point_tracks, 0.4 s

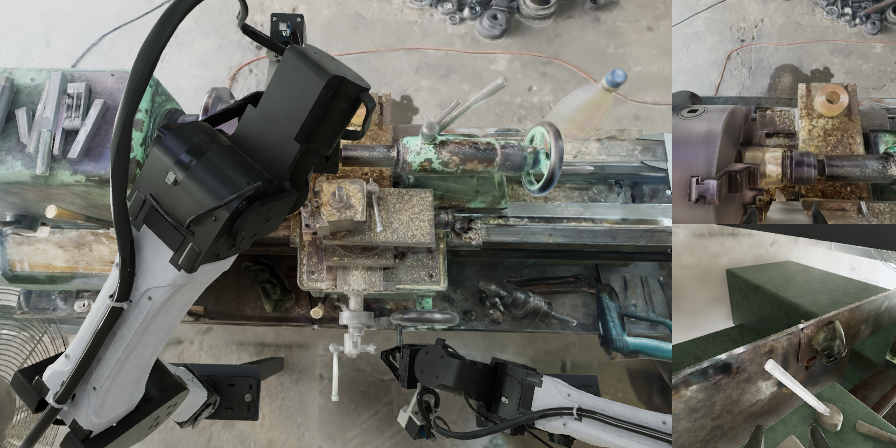R 102 244 736, -60 6 80, -79 -17 -58, 21. L -45 -124 477, 3 -50 87, 100 3 -1, 24. Camera 1722, -2 -28 -96
0: (444.7, 371.5, 0.640)
1: (399.3, 356.3, 0.748)
2: (383.4, 356.8, 0.724)
10: (284.1, 154.6, 0.373)
11: (316.2, 120.5, 0.477)
12: (279.8, 119.5, 0.477)

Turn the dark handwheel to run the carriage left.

0: (449.1, 369.7, 0.663)
1: (410.3, 354.2, 0.776)
2: (394.1, 354.1, 0.756)
10: (284.2, 154.7, 0.373)
11: (306.4, 120.2, 0.477)
12: (289.7, 119.8, 0.477)
